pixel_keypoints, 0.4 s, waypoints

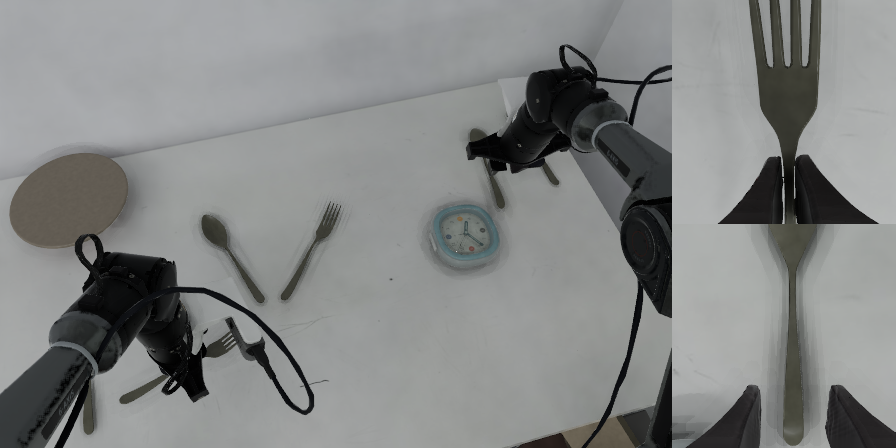R 257 -89 880, -2 29 96, 99 -9 5, 27. L -188 173 721, 0 53 85, 51 73 -45, 5. Camera 770, 0 -53 -85

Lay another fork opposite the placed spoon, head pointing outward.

R693362500652416500679412500 L374661477392723482393699481
